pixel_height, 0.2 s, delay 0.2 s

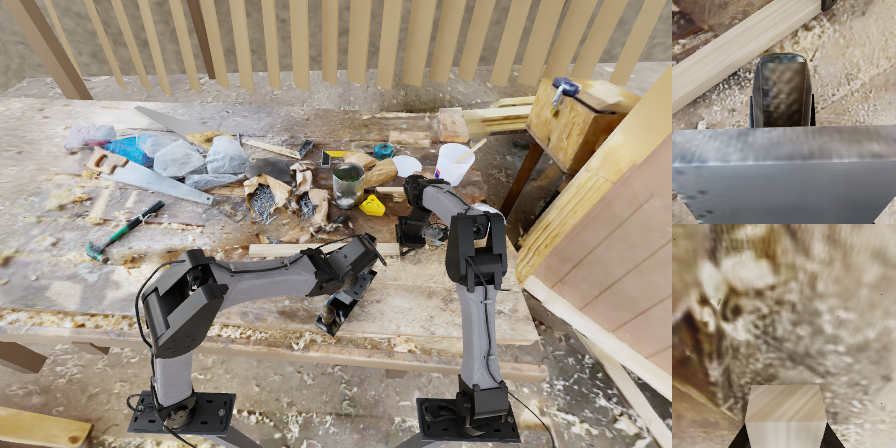R 222 801 575, -13 99 -2, 5 -1 -100, 35. L 67 724 423, 32 81 48, 82 1 -57, 55. Camera 817, 2 77 64, 100 -2 0

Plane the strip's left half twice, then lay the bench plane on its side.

R402247019500500500465 L362264137511501486459
